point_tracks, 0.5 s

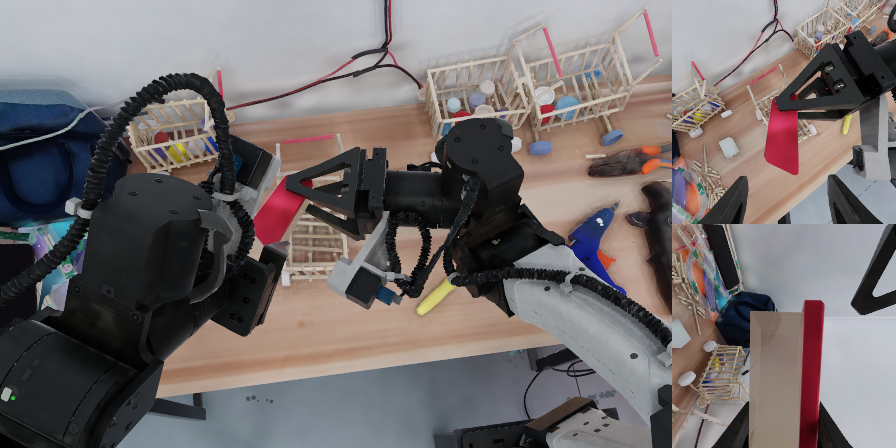R -36 -32 624, -99 -6 13, -10 -36 -93, 40. L -76 13 542, 32 -32 89, 89 43 -16, 57. Camera 816, 0 -33 -94
0: (418.0, 199.5, 0.608)
1: (305.8, 204.1, 0.652)
2: (296.8, 180.6, 0.596)
10: (177.8, 295.1, 0.436)
11: (288.8, 256.7, 0.536)
12: (215.2, 219.7, 0.549)

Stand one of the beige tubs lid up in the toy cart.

0: (418.9, 196.9, 0.602)
1: (303.3, 205.5, 0.637)
2: (296.3, 186.5, 0.585)
10: (177.5, 294.6, 0.436)
11: (287.9, 255.3, 0.536)
12: (214.3, 218.8, 0.548)
